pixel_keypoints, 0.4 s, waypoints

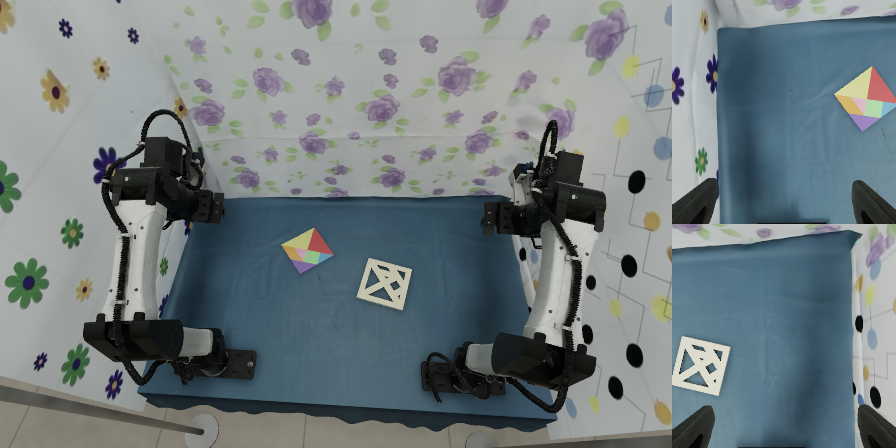R 376 0 781, 3 12 99, 100 7 -4, 94. L -307 -29 817, 5 14 99, 100 7 -6, 87. Camera 967, 0 -55 -83

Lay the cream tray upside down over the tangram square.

L385481514426501509386491514
